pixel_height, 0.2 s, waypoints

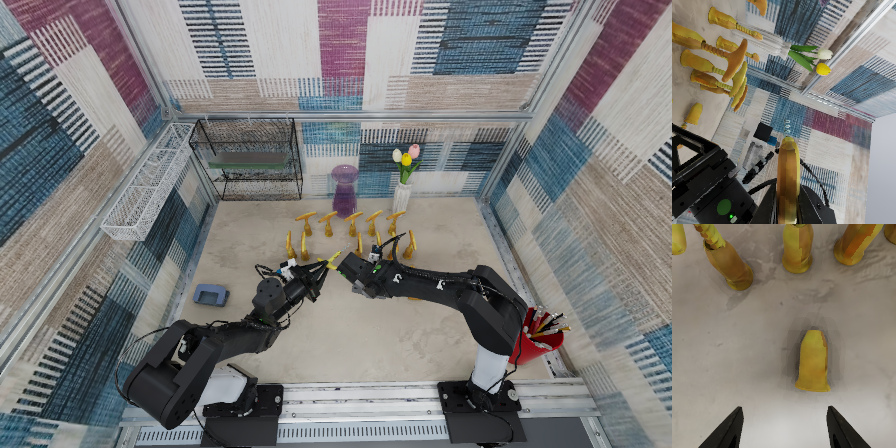R 98 815 421, 7 86 51, 97 5 -22, 54. L -36 684 407, 71 0 70, -26 -93 27, 12. Camera 883, -1 78 63, 100 1 0

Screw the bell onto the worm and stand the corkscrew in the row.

R376283064501503492501 L324267191494497496488
